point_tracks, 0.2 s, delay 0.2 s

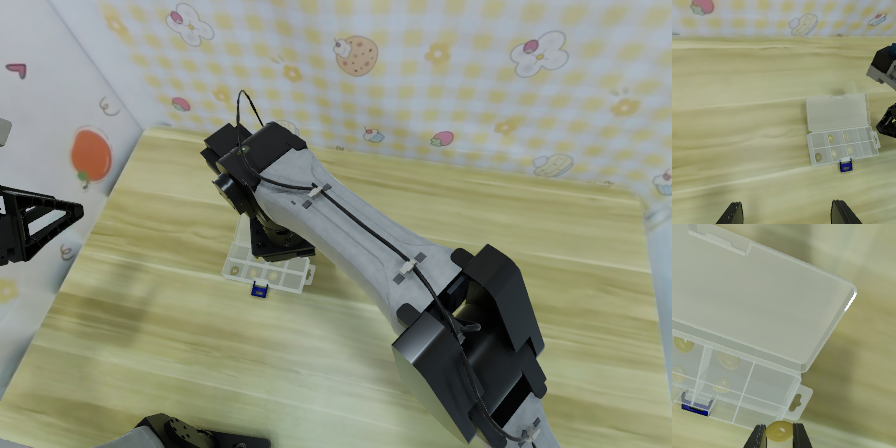R -61 41 586, 4 41 91, 99 -16 2, 15. L -319 -18 430, 44 -23 87, 90 20 -40, 49. Camera 615, -6 -42 -91
0: (283.7, 218.3, 0.476)
1: (285.7, 252.2, 0.586)
2: (308.0, 248.7, 0.586)
10: (-91.4, 234.5, 0.325)
11: (76.7, 213.8, 0.416)
12: (40.6, 202.6, 0.443)

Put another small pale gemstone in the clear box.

0: (279.6, 227.7, 0.502)
1: (288.6, 259.9, 0.610)
2: (300.7, 258.1, 0.610)
10: (-91.4, 234.4, 0.325)
11: (76.5, 213.7, 0.416)
12: (40.8, 202.7, 0.443)
